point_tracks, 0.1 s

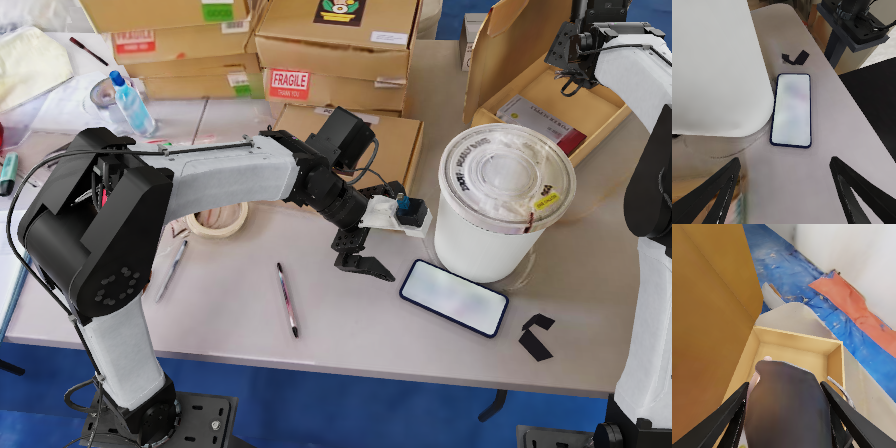R 435 -286 812, 46 -25 85, 82 48 -31, 72. L 93 36 709, 71 53 46, -39 84 -37, 94. Camera 718, -6 -51 -86
0: (588.6, 53.1, 0.710)
1: (563.2, 47.5, 0.826)
2: (616.2, 67.5, 0.798)
10: (341.1, 204.1, 0.654)
11: (384.5, 281.7, 0.688)
12: (410.1, 216.3, 0.730)

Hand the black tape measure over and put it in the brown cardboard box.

0: (587.0, 50.2, 0.719)
1: (568.3, 43.9, 0.831)
2: (615.5, 61.1, 0.803)
10: (338.3, 211.0, 0.660)
11: (379.6, 290.5, 0.688)
12: (404.8, 226.8, 0.739)
